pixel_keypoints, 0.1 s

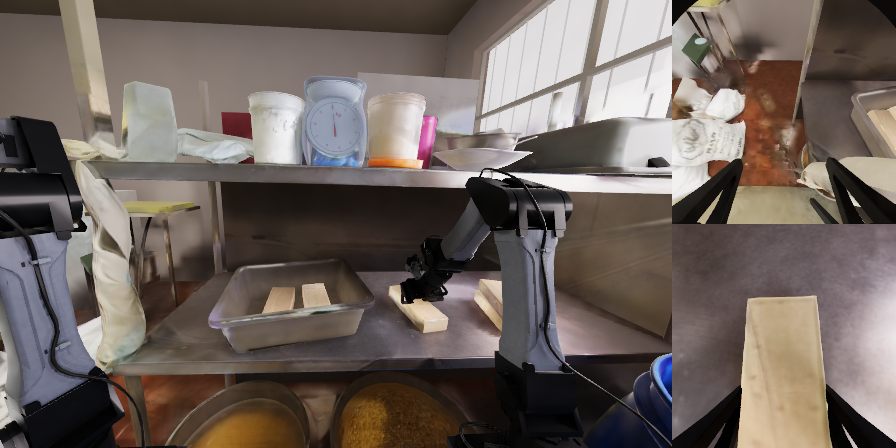R 260 252 758, -15 66 73, 98 0 21, 76. L -619 6 503, -5 39 92, 100 0 6, 92. Camera 424, 2 -98 -19

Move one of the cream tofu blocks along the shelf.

R594580503565605509588602508 L151465500
